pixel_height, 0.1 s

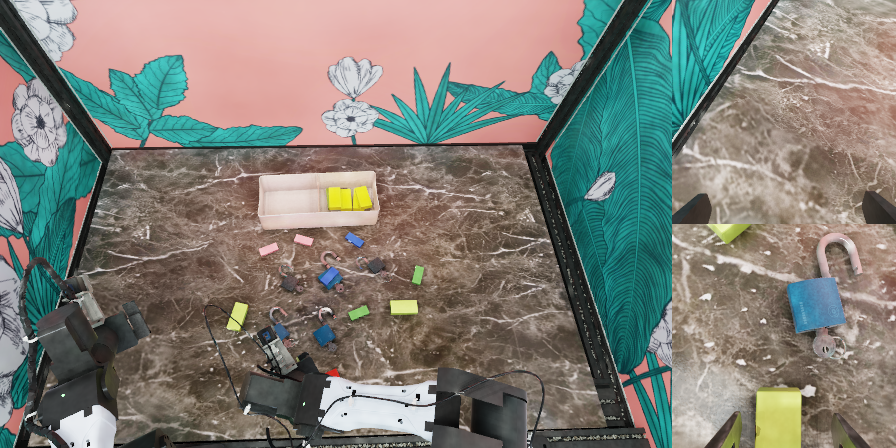R -93 893 173, -25 84 47, 85 -4 52, 54. L -416 782 244, -33 67 67, 90 0 44, 91. Camera 920, 0 87 49, 100 0 0

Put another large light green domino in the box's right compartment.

R284370024501500504501 L108318138500500500500
